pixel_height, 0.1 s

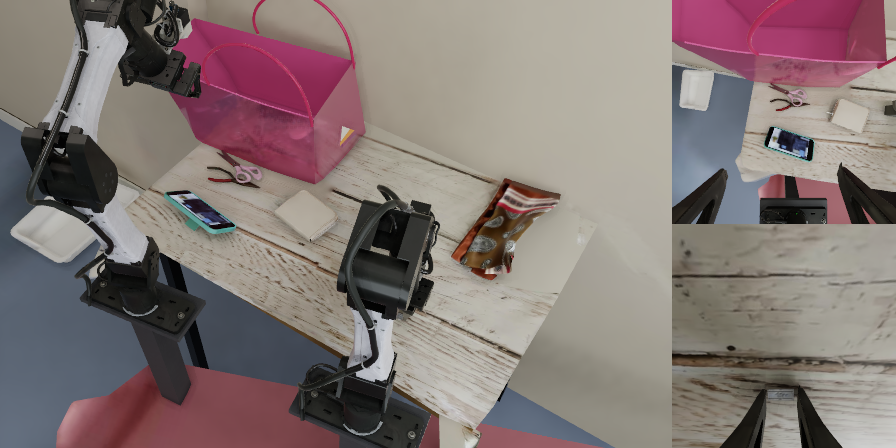R 130 1050 696, 2 100 0, 90 -2 -43, 24. L -291 741 983, 20 88 44, 92 -1 -40, 92. Camera 1064, 1 75 66, 100 -1 0

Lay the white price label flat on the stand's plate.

R396314009499499502497 L174086323
